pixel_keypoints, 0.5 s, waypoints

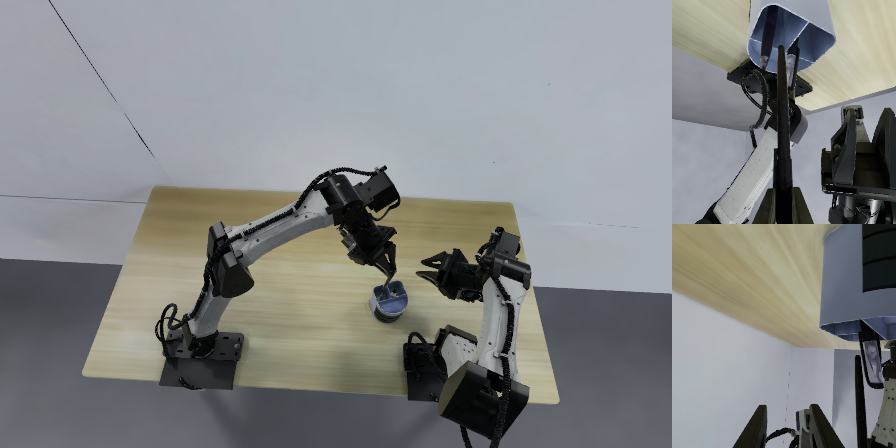R 214 109 867, -67 -5 74, -46 81 -37, 28. L 120 105 793, 52 76 38, 69 -64 34, 11. Camera 979, 1 -50 -86

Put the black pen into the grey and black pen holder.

R633578500589556499584577502 L525515530553567530549576536
